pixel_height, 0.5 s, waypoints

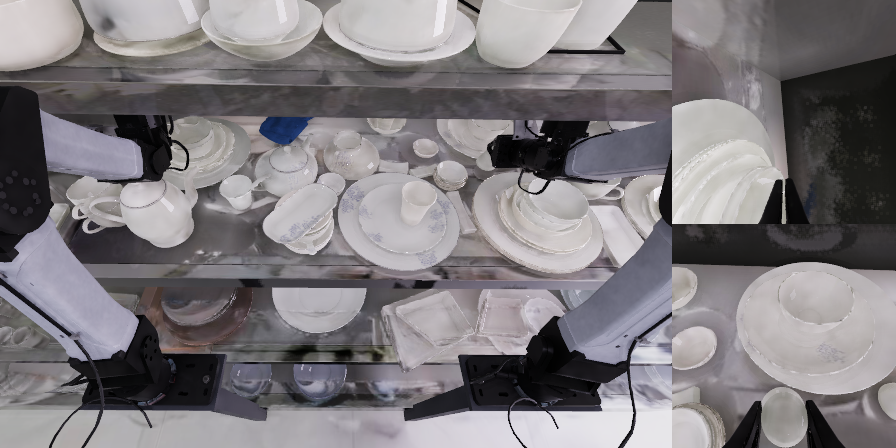R 389 467 559, -4 56 83, 100 0 5, 33. L -408 418 557, -50 32 80, 9 -90 42, 4. Camera 566, 1 81 58, 100 -1 0

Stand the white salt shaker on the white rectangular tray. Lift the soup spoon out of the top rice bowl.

R499148097499500500493 L146123157503499501496
